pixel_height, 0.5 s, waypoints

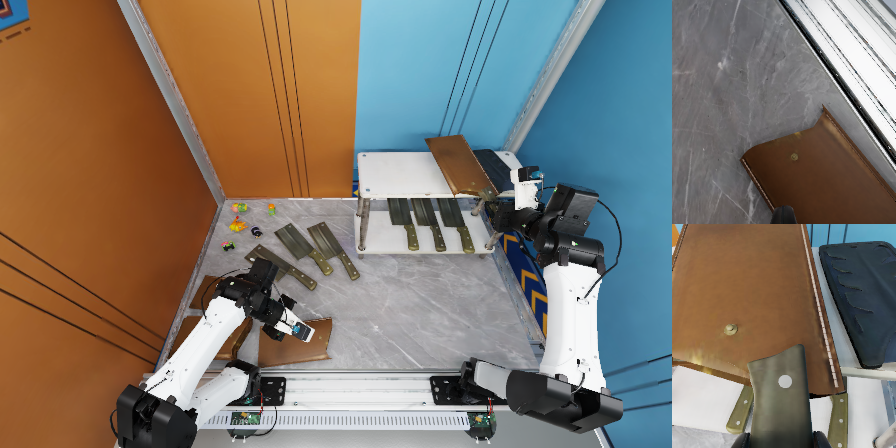R 397 508 486, -15 42 89, 99 6 14, 32. L -98 743 263, 64 77 -7, -47 32 -82, 0. Camera 891, -1 77 64, 100 1 0

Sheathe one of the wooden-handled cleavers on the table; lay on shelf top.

R499204355480514492468 L303327147500500500500
